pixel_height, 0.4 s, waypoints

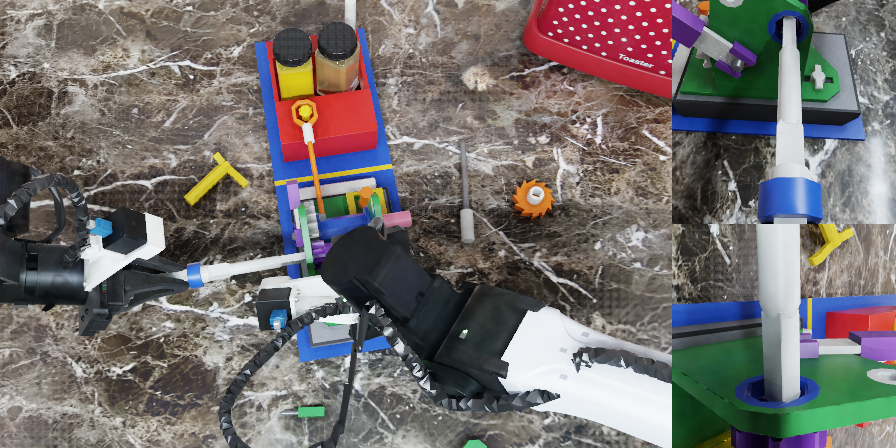R 4 745 253, -37 69 62, -10 -69 72, 21. L -169 746 226, 87 48 11, 16 -8 -98, 12. Camera 853, -1 93 36, 100 1 0

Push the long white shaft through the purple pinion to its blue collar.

R345253108501501500498 L186274107501500500488
